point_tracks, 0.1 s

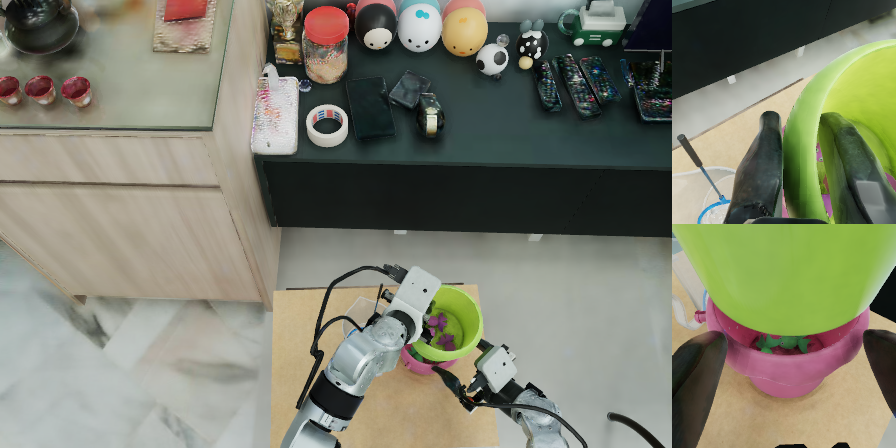R 203 221 1017, -63 -44 64, 74 -60 31, 71. L 138 119 974, 44 -28 85, 83 49 -28, 18. Camera 1295, -2 -46 -89
0: (515.9, 401.1, 0.940)
1: (438.8, 374.3, 1.003)
2: (475.6, 338.1, 1.031)
10: (394.7, 329.9, 0.872)
11: (432.2, 304.4, 0.969)
12: (411.4, 292.0, 0.979)

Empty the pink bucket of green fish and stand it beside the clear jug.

0: (515.7, 401.1, 0.940)
1: (438.7, 374.3, 1.003)
2: (475.5, 338.1, 1.031)
10: (395.5, 328.4, 0.866)
11: (428.4, 299.0, 0.965)
12: (417.5, 292.5, 0.970)
